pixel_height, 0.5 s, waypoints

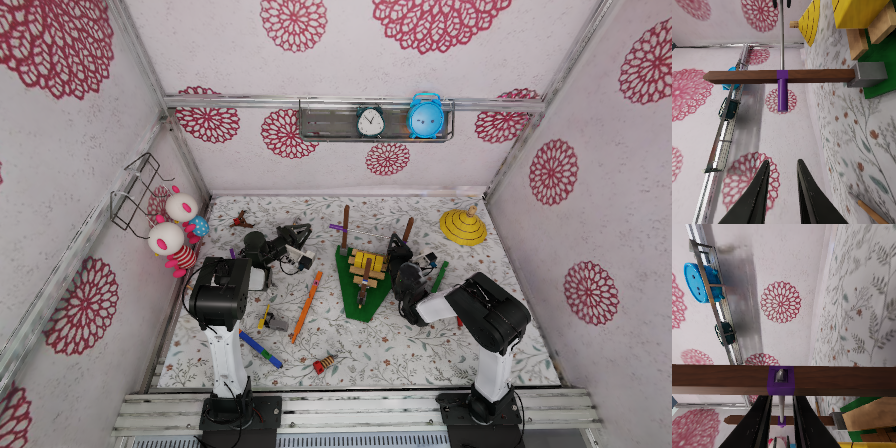R 195 762 538, -4 0 100, 1 100 0, 21. L -79 760 573, 77 0 64, -1 100 2, 29. Camera 909, 1 79 62, 100 -2 0

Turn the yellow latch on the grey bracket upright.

R396250149501501502501 L307229149500500500501
